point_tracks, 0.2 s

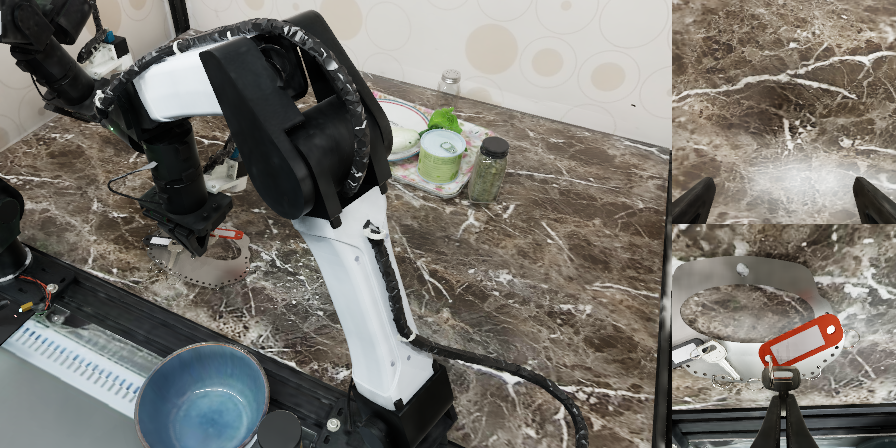R -189 30 713, -1 69 72, 87 36 -33, 6. L -378 -170 869, 16 37 91, 91 30 -29, 94. Camera 592, 1 -70 -71
0: (179.4, 179.7, 0.627)
1: (190.4, 242.2, 0.717)
2: (205.1, 249.2, 0.709)
10: (63.4, 76.8, 0.760)
11: (136.9, 130.7, 0.853)
12: (83.1, 113.9, 0.886)

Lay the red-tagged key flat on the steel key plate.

0: (170.9, 179.9, 0.623)
1: (183.9, 244.7, 0.712)
2: (196.2, 249.9, 0.705)
10: (63.4, 76.8, 0.760)
11: (137.0, 130.8, 0.853)
12: (83.1, 113.8, 0.886)
